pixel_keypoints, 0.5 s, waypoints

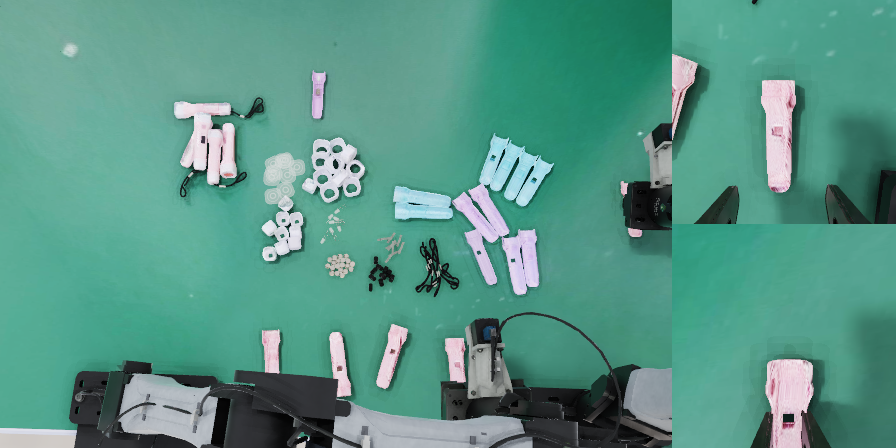R 461 -32 841, 2 -8 100, 100 2 -2, 18. L 178 223 727, -2 -5 100, 100 -3 2, 55. Camera 819, -1 -30 -95

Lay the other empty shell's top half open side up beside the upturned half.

R842475500771468501820470500 L651765533653715528596718528
